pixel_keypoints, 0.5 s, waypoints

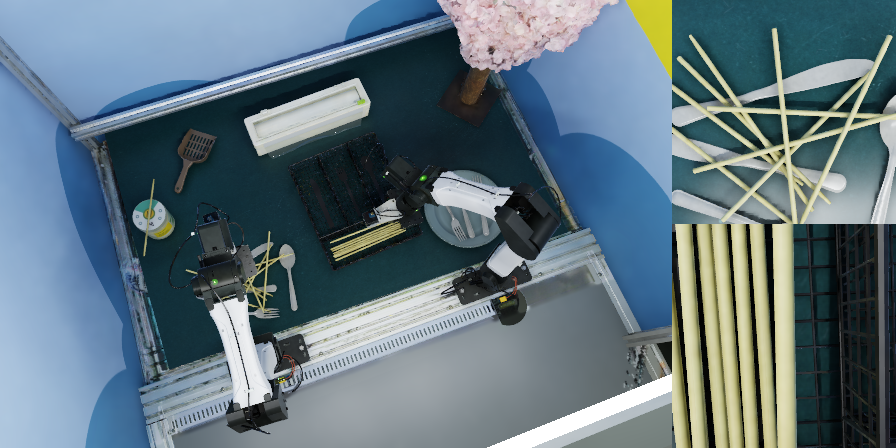R 147 -13 1391, -30 36 88, -37 -90 24, 4. L -228 83 1151, -13 -5 99, 94 -33 10, 18. Camera 1364, 0 -30 -95

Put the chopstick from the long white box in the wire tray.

R573470505557503504554495503 L392568500404553500389560500
